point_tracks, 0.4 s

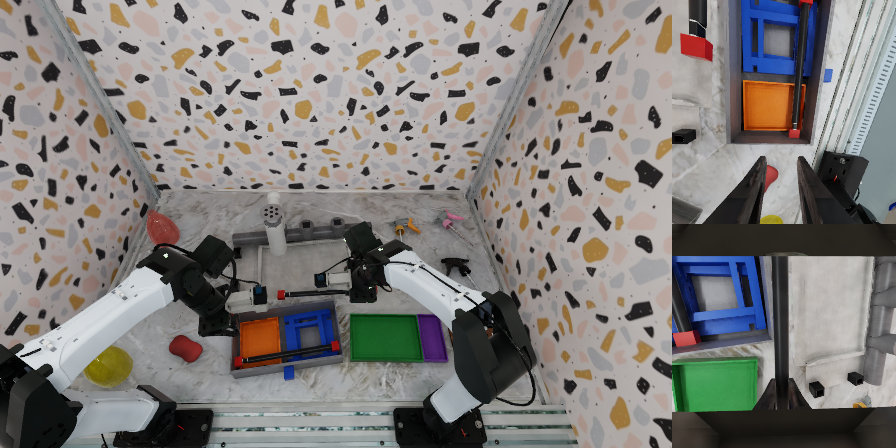R 36 171 855, -30 44 85, -7 -90 44, 14. L -229 231 746, 28 65 71, 23 67 -71, 30. Camera 873, 1 -64 -77
0: (367.3, 275.9, 0.753)
1: (350.5, 296.5, 0.848)
2: (349.3, 283.6, 0.863)
10: (205.1, 300.2, 0.662)
11: (234.7, 336.4, 0.729)
12: (234.5, 316.6, 0.764)

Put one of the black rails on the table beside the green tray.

0: (392.0, 277.2, 0.765)
1: (372.5, 295.7, 0.861)
2: (371.6, 288.2, 0.870)
10: (223.2, 315.7, 0.693)
11: (248.2, 352.8, 0.753)
12: (248.7, 333.2, 0.791)
